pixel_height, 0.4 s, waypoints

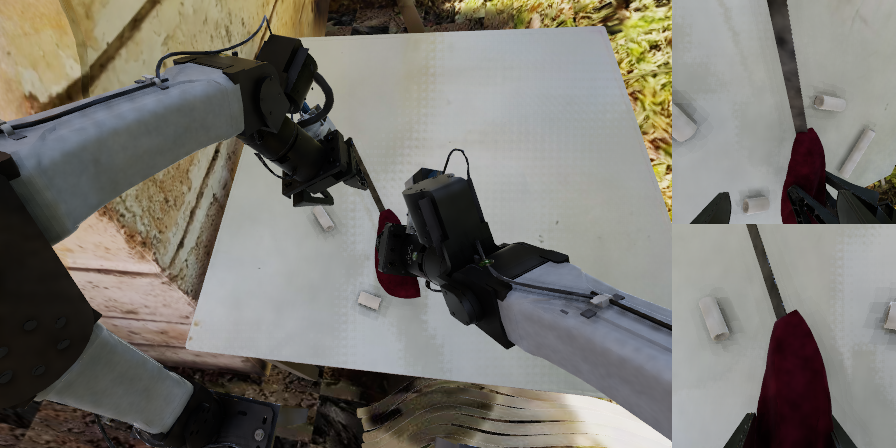R 45 485 230, -34 77 54, 92 39 2, 38. L -25 426 296, 51 86 3, 86 -51 6, 62. Camera 550, -8 87 49, 100 9 0

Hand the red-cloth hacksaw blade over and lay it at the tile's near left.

R381231084505502511462 L357196112494499494499
